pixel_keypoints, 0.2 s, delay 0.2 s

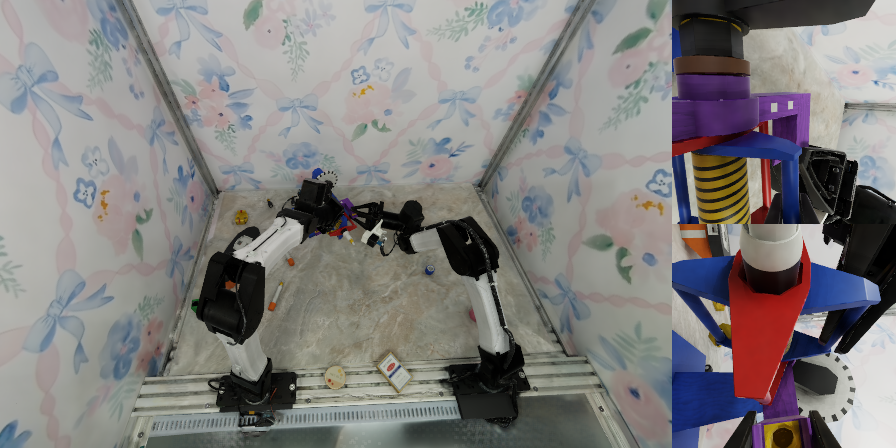R 59 -37 929, -98 -21 1, 12 -63 -77, 30. L 13 -37 873, 50 -12 86, 53 -74 -41, 8. Camera 859, 1 -62 -78

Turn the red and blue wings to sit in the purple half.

R553495500516490496519478504 L483488500505479502503485498
